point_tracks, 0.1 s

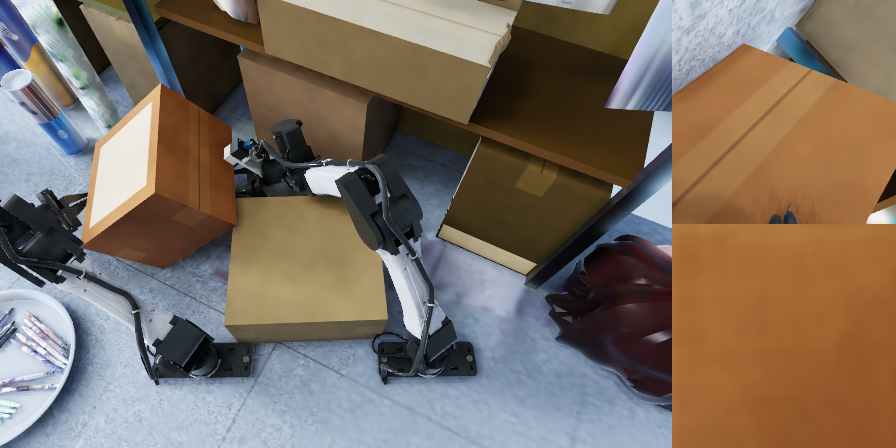R -245 -90 934, -96 22 15, -12 -87 49, 65. L -540 -67 917, 60 -53 60, -42 -84 -33, 0. Camera 890, 1 -49 -87
0: (277.9, 171.6, 0.916)
1: (228.0, 199.9, 0.914)
2: (228.3, 169.3, 0.955)
10: (37.8, 222.7, 0.846)
11: (90.7, 190.2, 0.914)
12: (96.2, 198.0, 0.921)

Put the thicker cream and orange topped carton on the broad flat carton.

0: (273.9, 166.6, 0.899)
1: (222.8, 195.1, 0.897)
2: (223.1, 163.7, 0.936)
10: (39.8, 226.2, 0.857)
11: (93.0, 195.6, 0.928)
12: (98.2, 203.3, 0.934)
